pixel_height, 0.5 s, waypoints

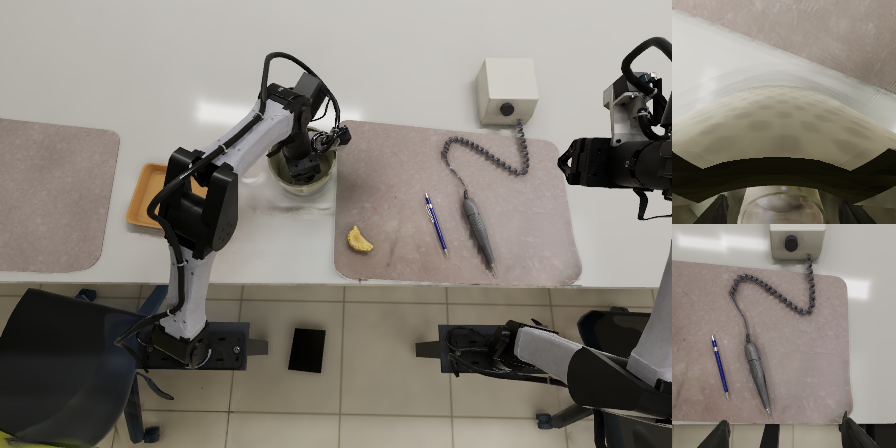R 374 554 273, 1 88 47, 100 0 -2, 61. L -80 844 408, 7 100 0, 34 -3 -94, 62. Camera 871, -1 95 30, 100 1 0

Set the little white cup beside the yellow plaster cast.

R585162316500500501501 L304166027500500500489
